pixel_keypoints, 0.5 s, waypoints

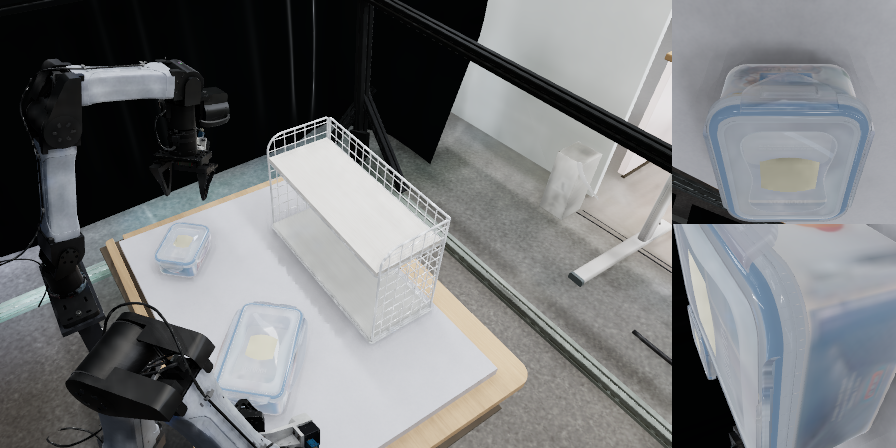R -149 299 884, -13 -31 94, -2 95 31, 14. L -324 -69 1183, -6 90 42, 98 13 -13, 80. Camera 901, 0 -73 -69

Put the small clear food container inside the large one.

R407853503408766504409781500 L348373500372457500330450499
